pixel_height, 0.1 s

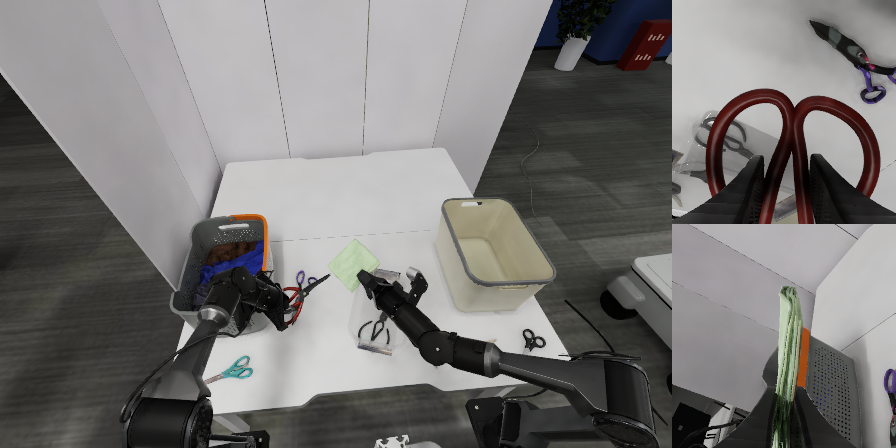R 54 604 396, -58 11 80, 41 90 17, 7. L -150 720 386, 36 90 24, -44 -6 90, 26. Camera 936, -2 73 69, 100 3 0

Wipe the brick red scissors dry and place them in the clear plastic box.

R377273331501501502493 L286305216500500501474
